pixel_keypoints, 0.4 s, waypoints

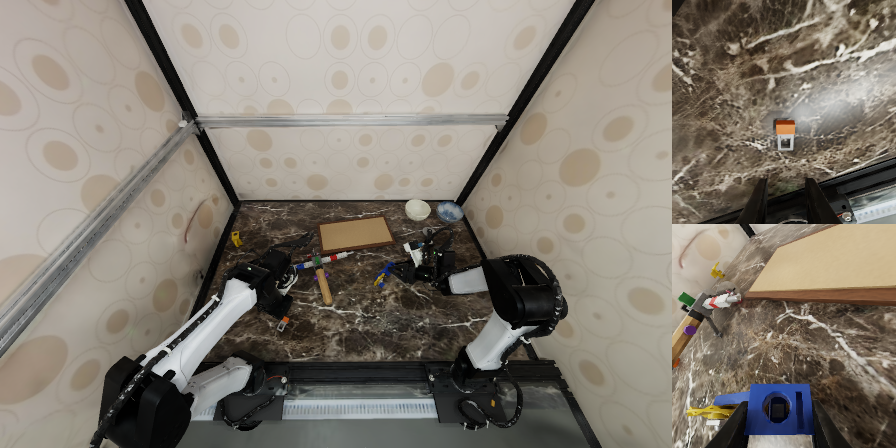R 220 167 834, -81 -7 58, 58 -9 81, 40. L -175 265 678, 3 60 80, 91 32 -28, 28. Camera 799, 0 -63 -77

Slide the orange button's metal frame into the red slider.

R589575507556567527558565488 L433608500449631502439623498
